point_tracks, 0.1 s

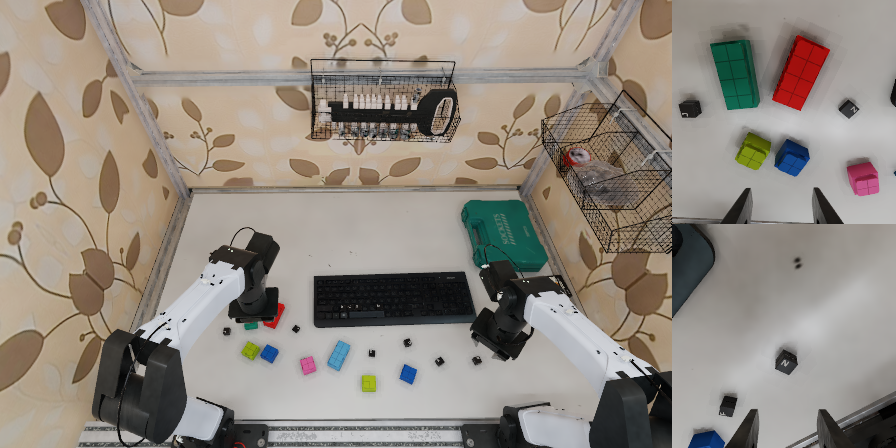R 343 282 828, 1 65 76, 74 50 -44, 36. L -175 217 843, -1 60 80, 100 -3 4, 36. Camera 905, -1 -63 -78
0: (505.1, 324.6, 0.737)
1: (475.7, 340.2, 0.840)
2: (498.4, 356.3, 0.815)
10: (251.1, 295.1, 0.747)
11: (272.5, 317.4, 0.844)
12: (248.0, 318.4, 0.842)

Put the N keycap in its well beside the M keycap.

0: (503.0, 328.2, 0.741)
1: (474.7, 340.6, 0.848)
2: (494.9, 359.7, 0.820)
10: (240.3, 302.2, 0.749)
11: (263.2, 326.8, 0.841)
12: (239.1, 326.7, 0.841)
